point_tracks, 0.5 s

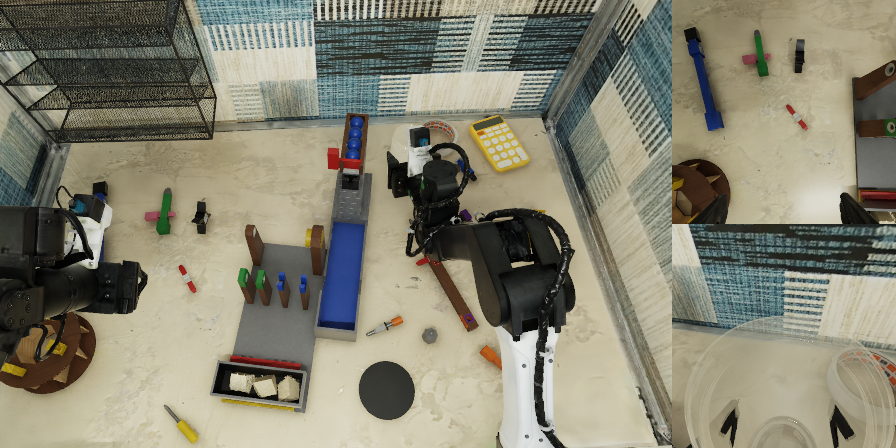R 143 -144 952, -21 -71 67, 97 -20 10, 63. L -324 79 672, 6 0 100, 100 8 -6, 78. Camera 827, -1 -49 -87
0: (424.9, 193.1, 0.872)
1: (385.7, 158.2, 0.948)
2: (424.3, 150.8, 0.956)
10: (61.0, 289.6, 0.552)
11: (147.3, 281.0, 0.669)
12: (82.4, 275.4, 0.675)

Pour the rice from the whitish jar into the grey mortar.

0: (424.9, 192.3, 0.870)
1: (395.2, 154.8, 0.946)
2: (415.0, 150.9, 0.950)
10: (61.0, 289.6, 0.552)
11: (147.1, 280.9, 0.669)
12: (82.6, 275.3, 0.675)
